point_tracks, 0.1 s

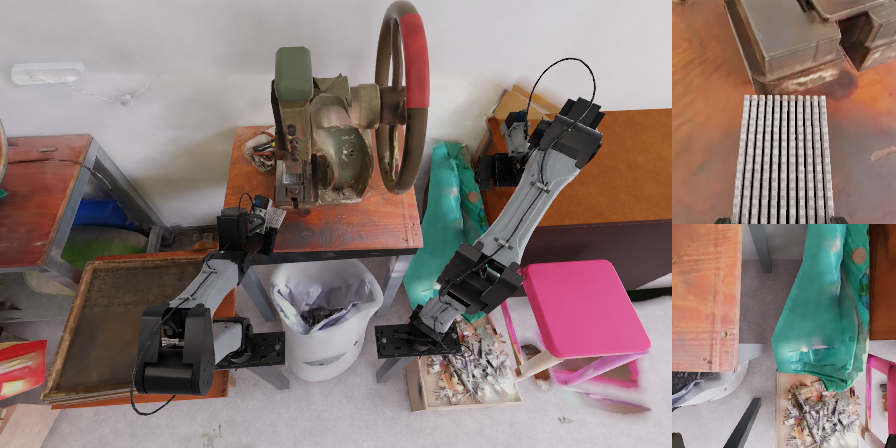R 353 -102 758, -3 3 100, 100 -4 3, 92. L -187 14 958, 23 -29 93, 95 26 -16, 46. Camera 919, 0 -50 -87
0: (532.1, 166.1, 0.638)
1: (473.7, 177.6, 0.756)
2: (524.6, 176.0, 0.760)
10: (247.2, 244.2, 0.847)
11: (278.9, 232.3, 0.953)
12: (256.8, 226.0, 0.963)

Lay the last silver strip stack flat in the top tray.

0: (532.1, 166.1, 0.638)
1: (473.7, 177.6, 0.756)
2: (524.7, 175.9, 0.759)
10: (225.0, 247.8, 0.844)
11: (244.1, 229.2, 0.958)
12: (223.7, 231.2, 0.954)
